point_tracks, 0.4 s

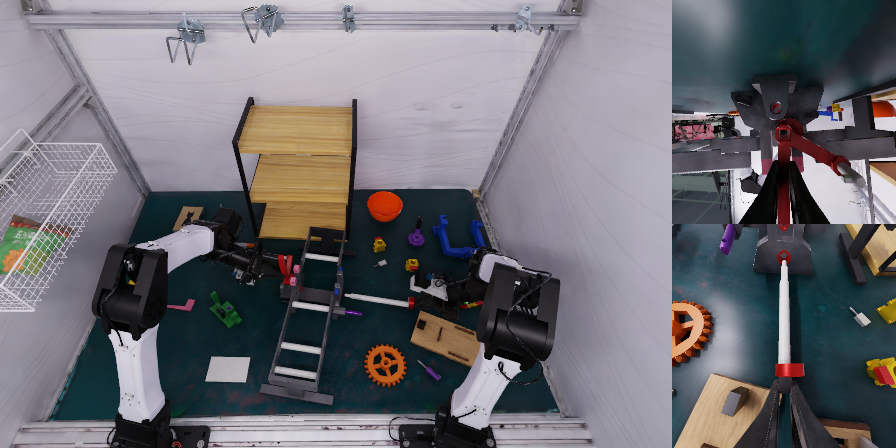R 220 208 919, -69 36 63, 16 -77 61, 12. L -145 129 923, 86 40 31, 16 -80 58, 12. Camera 873, 0 -66 -75
0: (462.5, 292.6, 0.844)
1: (420.5, 309.2, 0.910)
2: (420.6, 298.1, 0.929)
10: (237.1, 256.4, 0.886)
11: (282.1, 268.2, 0.932)
12: (279.1, 278.8, 0.914)

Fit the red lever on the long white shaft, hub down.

0: (462.5, 292.5, 0.844)
1: (420.5, 307.0, 0.913)
2: (420.6, 300.0, 0.926)
10: (238.1, 262.8, 0.901)
11: (281.7, 276.1, 0.944)
12: (279.9, 282.7, 0.932)
